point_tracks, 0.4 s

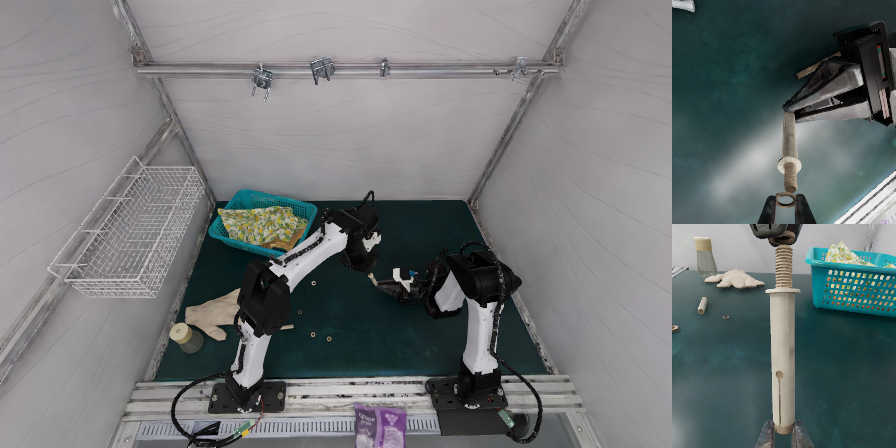R 145 204 909, -99 -5 16, 14 -79 59, 10. L 93 142 832, 35 60 72, 80 21 -56, 11. Camera 882, 1 -65 -76
0: (416.9, 288.6, 0.890)
1: (379.4, 289.7, 0.900)
2: (379.8, 281.3, 0.918)
10: (354.8, 249.9, 0.745)
11: (370.9, 272.3, 0.824)
12: (362.2, 269.2, 0.841)

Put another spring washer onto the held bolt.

0: (416.9, 288.6, 0.890)
1: (379.5, 288.3, 0.903)
2: (379.7, 282.7, 0.915)
10: (355.8, 250.5, 0.746)
11: (370.3, 272.1, 0.828)
12: (364.6, 270.0, 0.839)
